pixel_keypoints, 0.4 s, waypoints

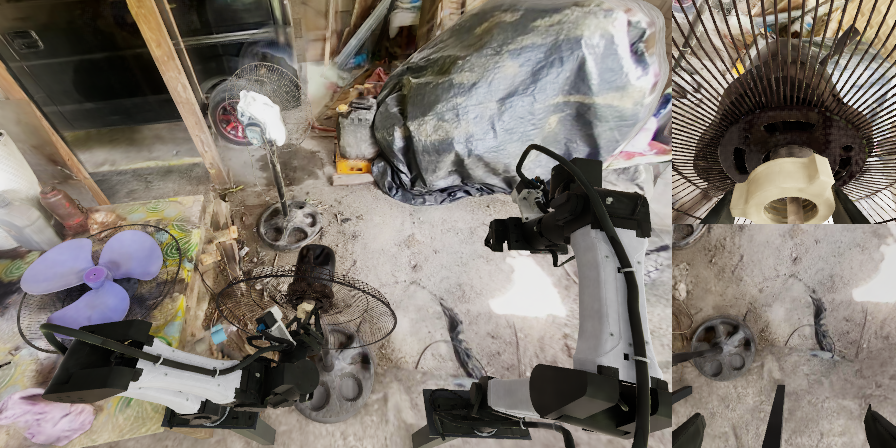R 380 41 636, 3 24 97, 100 4 -4, 92. L -72 222 712, 20 -63 75, 75 -40 -53, 54. Camera 812, -2 -66 -75

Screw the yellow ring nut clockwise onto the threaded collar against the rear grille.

R710510500647526500699529500 L457702506476629522467633490
